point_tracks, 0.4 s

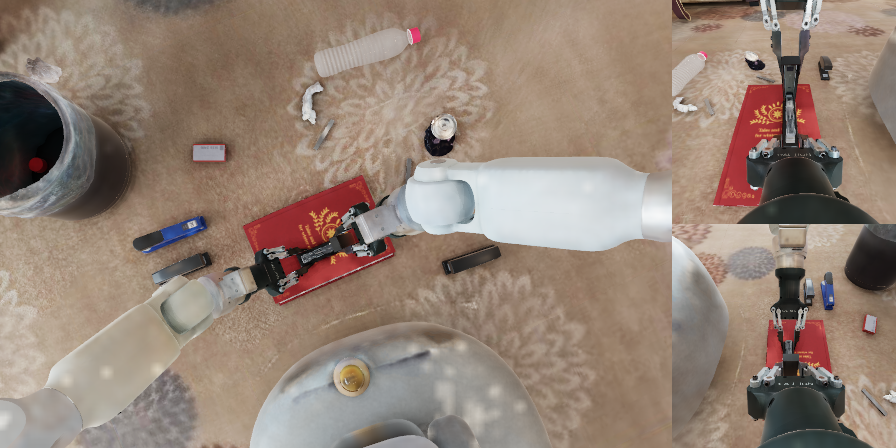R 7 35 957, -46 25 85, -39 -92 6, 28. L -59 69 1050, 65 -22 73, 39 92 -7, 31. Camera 1120, 1 -7 -100
0: (373.4, 226.5, 0.855)
1: (344.6, 254.5, 0.955)
2: (334.5, 230.8, 0.958)
10: (263.0, 275.1, 0.963)
11: (311.9, 269.5, 1.049)
12: (302.2, 246.3, 1.052)

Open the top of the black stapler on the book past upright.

0: (415.4, 208.7, 0.880)
1: (376.3, 239.4, 0.971)
2: (367.3, 218.5, 0.973)
10: (262.4, 275.4, 0.964)
11: (308.4, 262.6, 1.051)
12: (304.6, 253.6, 1.052)
